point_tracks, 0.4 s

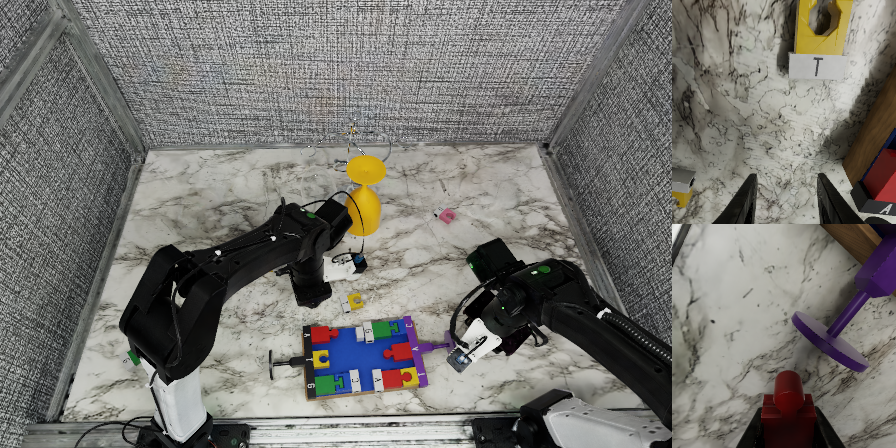R 277 211 782, -3 52 85, -65 -66 38, 30. L -53 146 848, -1 58 82, 31 78 -54, 40. Camera 844, 0 -57 -82
0: (505.5, 314.2, 0.679)
1: (492.0, 345.2, 0.772)
2: (471.6, 325.3, 0.791)
10: (307.4, 266.0, 0.750)
11: (314.5, 307.6, 0.832)
12: (306.3, 282.1, 0.864)

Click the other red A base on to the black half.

0: (453.4, 290.3, 0.651)
1: (439.4, 323.2, 0.745)
2: (433.6, 313.6, 0.755)
10: (261.5, 267.3, 0.755)
11: (273.3, 307.9, 0.838)
12: (267.6, 282.4, 0.871)
